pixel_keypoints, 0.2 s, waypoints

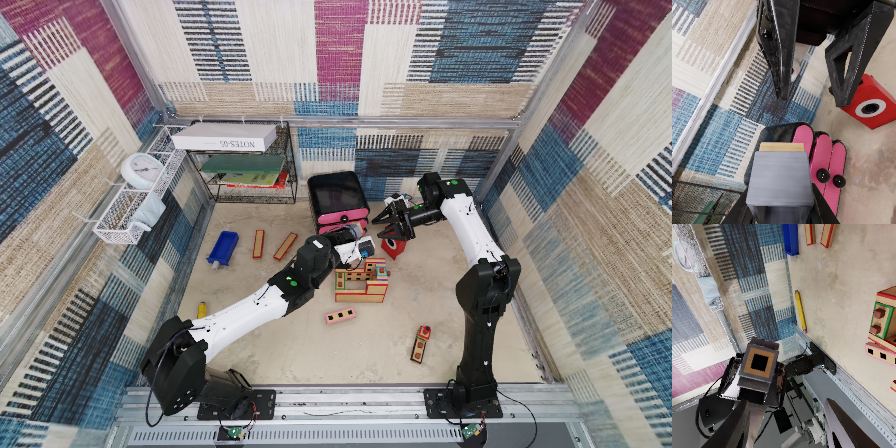R 122 11 805, -93 32 18, 36 71 61, 53. L 36 28 785, 52 -52 68, 39 85 36, 31. Camera 911, 1 -63 -78

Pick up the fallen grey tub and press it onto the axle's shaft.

R594502544552516549556524550 L486547545518534527516524550
